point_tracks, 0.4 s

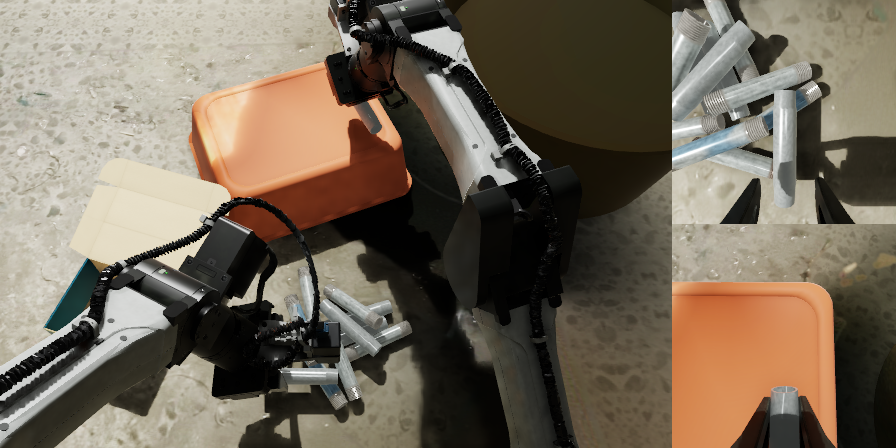R 24 -201 781, -22 -1 98, 92 -32 21, 20. L -69 178 651, 40 49 78, 1 84 -54, 39. Camera 720, 1 -51 -86
0: (376.1, 63.4, 0.664)
1: (339.6, 90.7, 0.777)
2: (364.6, 83.3, 0.785)
10: (224.2, 337.5, 0.558)
11: (278.3, 393.4, 0.636)
12: (280.5, 346.0, 0.667)

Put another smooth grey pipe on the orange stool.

0: (372.0, 76.9, 0.696)
1: (343.5, 99.1, 0.811)
2: (355.5, 95.5, 0.815)
10: (236.0, 346.5, 0.586)
11: (288.5, 397.9, 0.664)
12: (290.5, 352.1, 0.694)
